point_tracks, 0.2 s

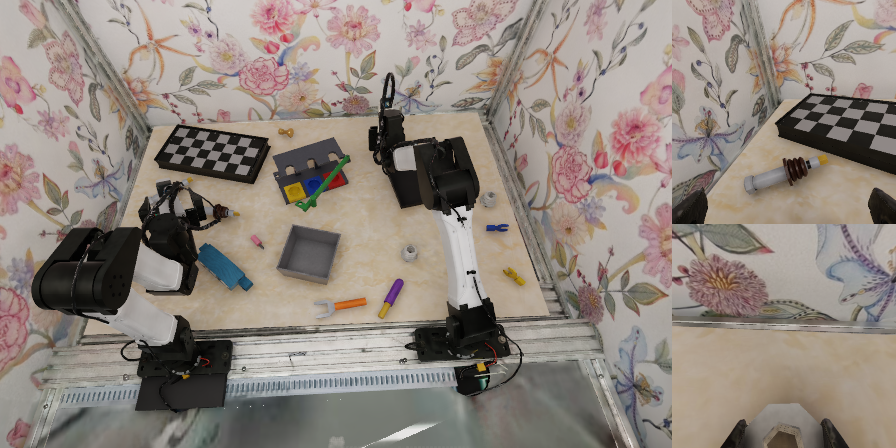R 141 -290 1107, -4 -52 85, 100 -7 1, 41. L -404 -65 866, -42 -73 54, 90 -25 36, 94. Camera 834, -3 -53 -85
0: (388.1, 143.2, 1.005)
1: (371.7, 131.2, 1.107)
2: (391.4, 129.9, 1.107)
10: (178.5, 234.1, 0.801)
11: (194.0, 192.0, 0.886)
12: (143.9, 202.5, 0.845)

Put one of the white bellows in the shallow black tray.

0: (389.0, 138.6, 0.987)
1: (378.6, 125.0, 1.087)
2: (385.1, 124.6, 1.087)
